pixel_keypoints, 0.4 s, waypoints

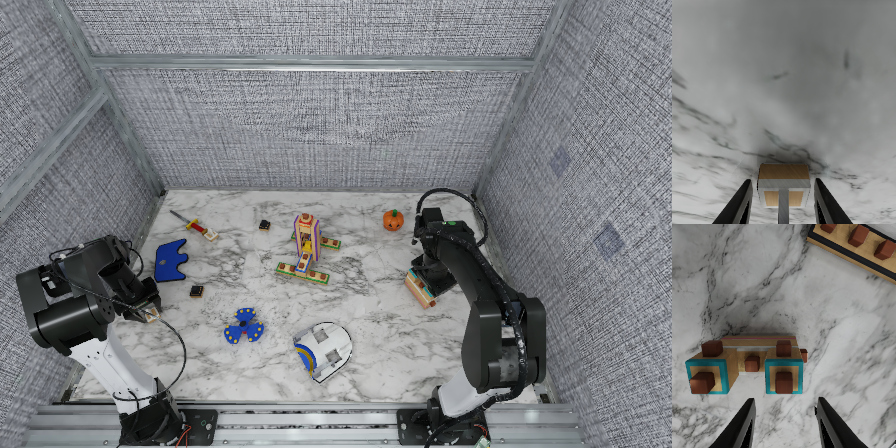R 247 159 857, 17 56 81, 49 67 -56, 44. L -501 242 902, 12 74 66, 77 -49 41, 44. Camera 869, 1 -64 -77

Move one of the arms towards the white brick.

R599560500586576502604608497 L294530431327567449297589435
